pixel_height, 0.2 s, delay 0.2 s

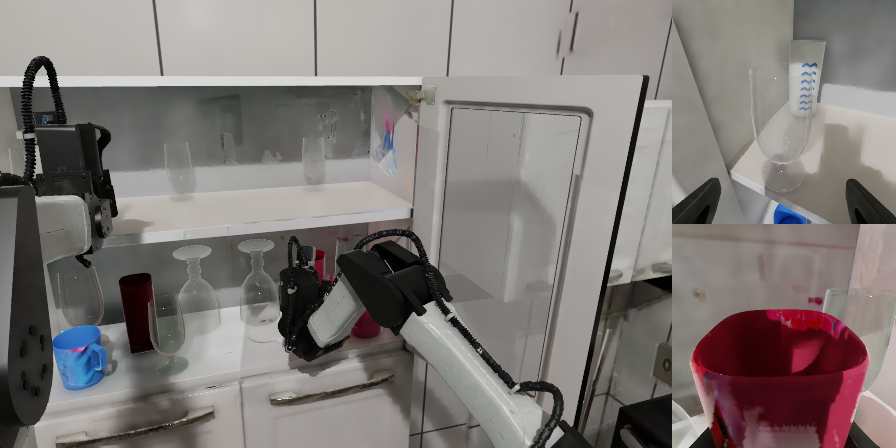R -55 427 915, 12 -3 99, 99 1 -12, 58. L -406 159 625, -66 8 75, 75 0 66, 87. Camera 528, 0 31 95, 100 0 0

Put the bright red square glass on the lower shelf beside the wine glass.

R312285092497500498459 L051196369500500500501
